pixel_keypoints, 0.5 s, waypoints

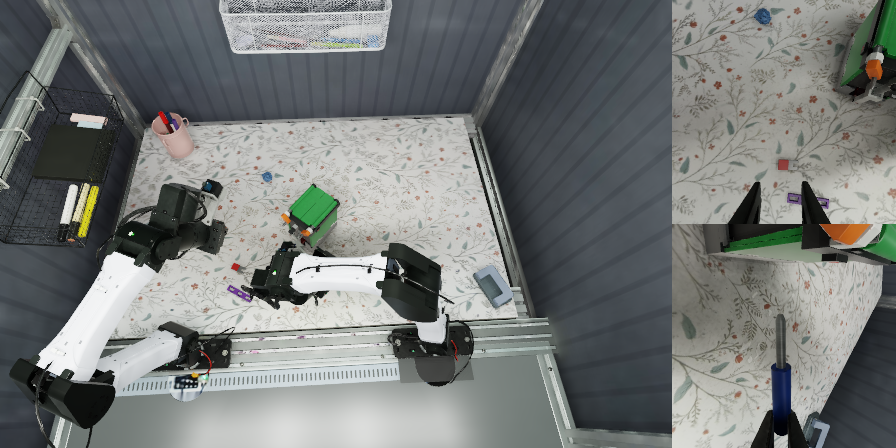R -4 95 899, 40 -22 89, 40 -83 -38, 10. L -272 12 845, 18 -8 98, 94 30 -15, 26. Camera 965, 0 -46 -89

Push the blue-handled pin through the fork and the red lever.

R463588599482563585486554587 L354516499393512498373501499
